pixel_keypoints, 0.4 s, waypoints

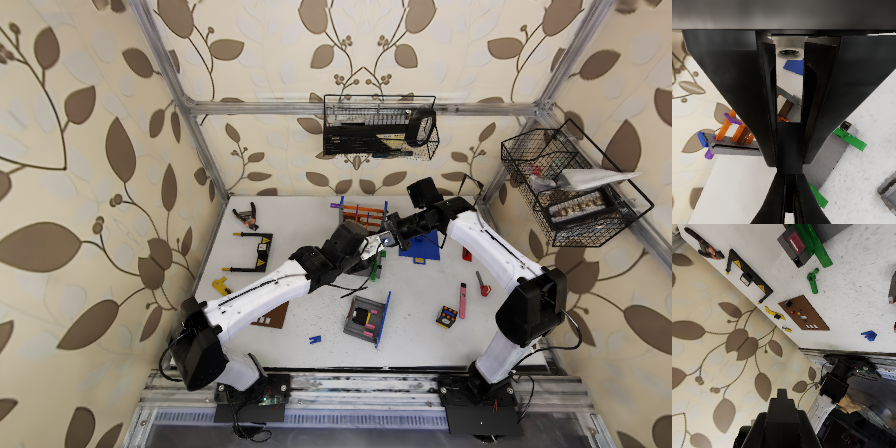R 104 48 779, -81 36 47, 39 92 -3, 15. L 75 60 775, 44 -15 88, 39 92 -4, 7. Camera 889, -1 -63 -78

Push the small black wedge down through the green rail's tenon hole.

R576503504534521503537530504 L509548500528536500525526499
